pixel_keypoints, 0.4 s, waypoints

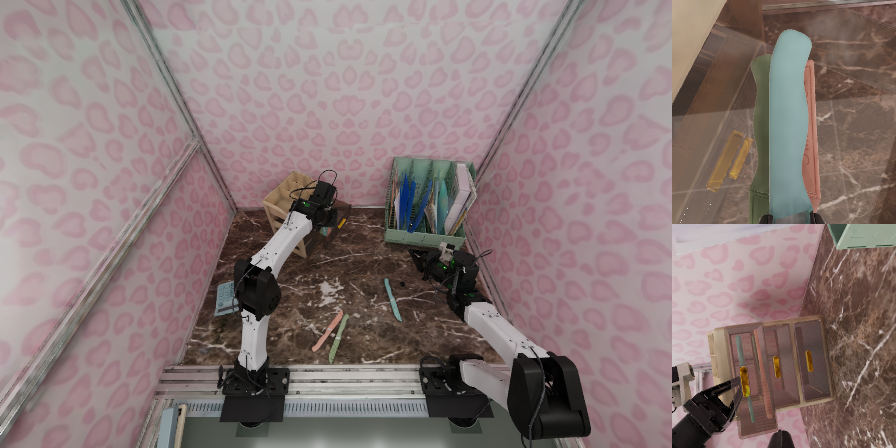R 263 96 815, -52 -46 72, 13 79 60, 0. L -37 -19 901, 12 6 99, 99 6 -13, 18. Camera 898, -2 -63 -77

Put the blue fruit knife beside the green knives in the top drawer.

R590560522561527510561533511 L483488518492496516487495514
